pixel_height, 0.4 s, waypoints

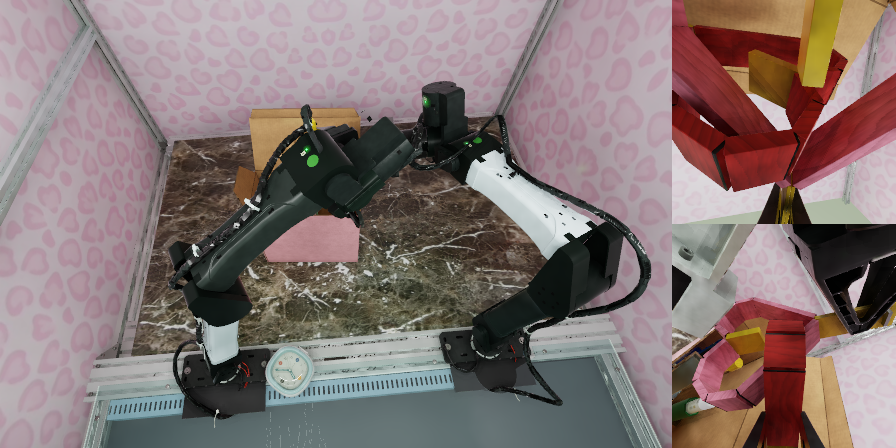R 15 517 477, -98 20 2, -15 -83 54, 23. L -48 447 457, -33 29 90, -92 11 -37, 6. Camera 869, -2 85 52, 100 3 0

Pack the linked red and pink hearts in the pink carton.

R349144372520496501489 L312135420499499503494
